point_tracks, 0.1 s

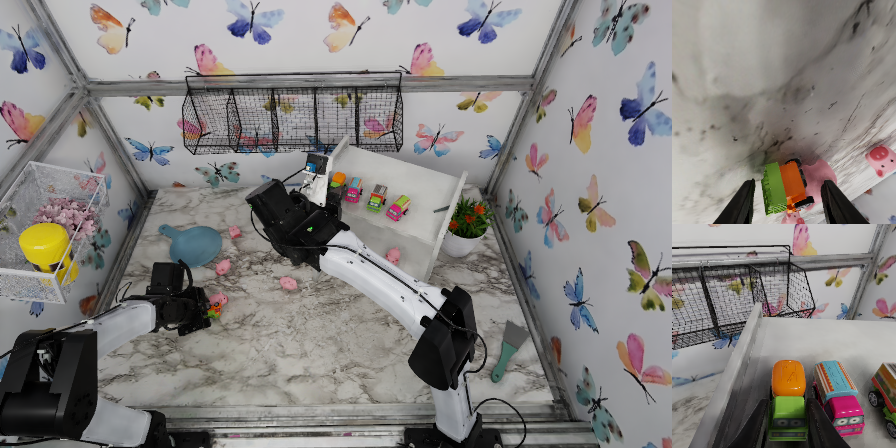R -5 -71 753, 42 -55 72, 91 29 -31, 25. L -330 223 937, 18 24 95, -32 -90 29, 46. Camera 893, 0 -63 -77
0: (305.3, 221.7, 0.667)
1: (323.6, 186.7, 0.760)
2: (343.6, 192.5, 0.746)
10: (178.9, 311.0, 0.822)
11: (203.9, 299.1, 0.946)
12: (209.4, 324.3, 0.927)

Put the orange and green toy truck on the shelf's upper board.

0: (305.3, 221.8, 0.667)
1: (324.3, 186.9, 0.759)
2: (342.9, 192.3, 0.746)
10: (180.3, 311.2, 0.827)
11: (205.4, 300.1, 0.950)
12: (210.5, 324.9, 0.931)
